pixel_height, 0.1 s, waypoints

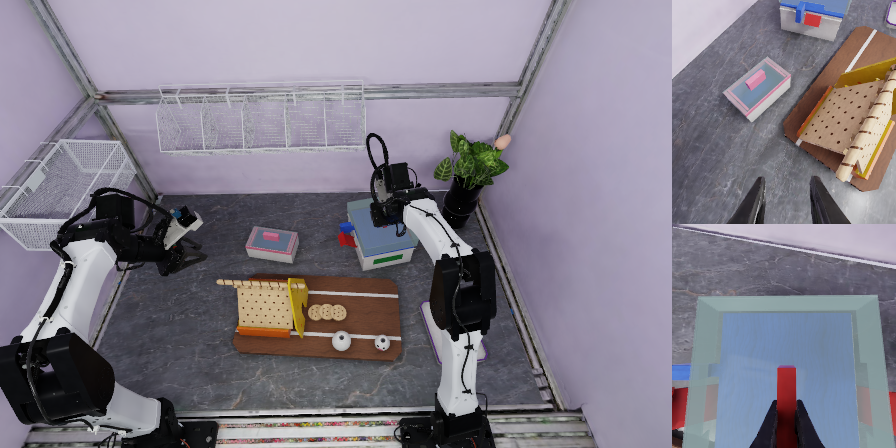R 128 744 645, -14 82 55, 97 0 23, 12. L -326 659 462, 61 68 41, 54 2 -84, 31. Camera 881, -1 77 64, 100 1 0

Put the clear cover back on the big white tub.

R383216132502500501488 L199252222500501500501
